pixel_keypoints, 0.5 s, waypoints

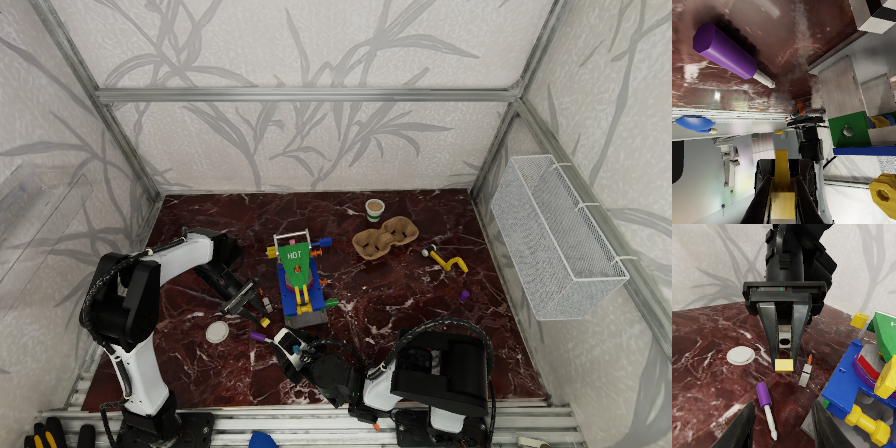R -123 259 777, -73 -42 54, 65 -67 36, 43. L -183 230 827, 67 73 17, 65 -67 36, 17. Camera 892, 0 -63 -78

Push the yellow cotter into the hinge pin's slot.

R473710530428674522447643519 L390589500429636496423645504
